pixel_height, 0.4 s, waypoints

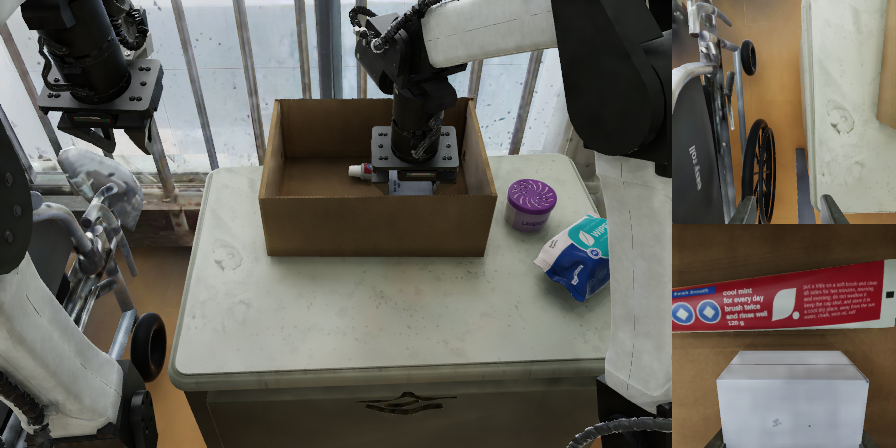R 87 511 572, 2 98 20, 100 -1 -4, 56. L -228 365 491, -3 97 24, 100 4 -4, 37. Camera 550, -2 71 71, 100 2 0

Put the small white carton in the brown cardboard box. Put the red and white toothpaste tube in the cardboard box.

R408200028498498501494 L129141194503497496501
